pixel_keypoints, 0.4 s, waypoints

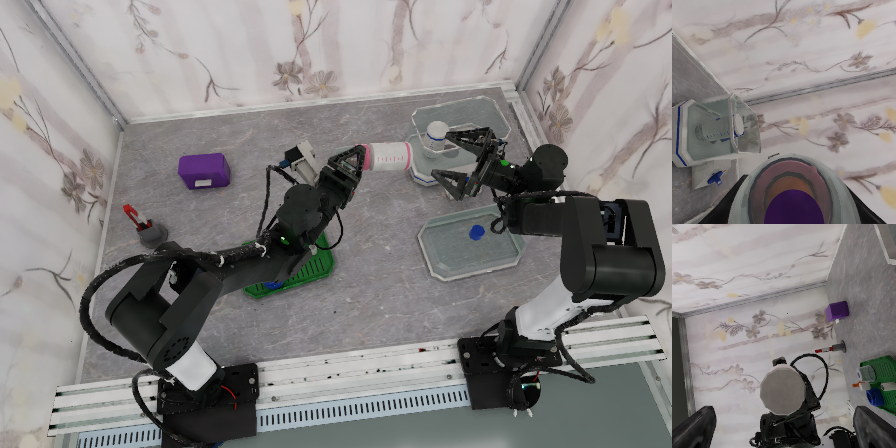R 217 -137 801, -92 -36 18, -9 62 78, 96. L 41 -128 770, 54 -77 33, 13 -31 -94, 49. Camera 872, -2 -46 -89

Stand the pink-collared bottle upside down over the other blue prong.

R634425478581360477568430486 L487472503524392513519413496
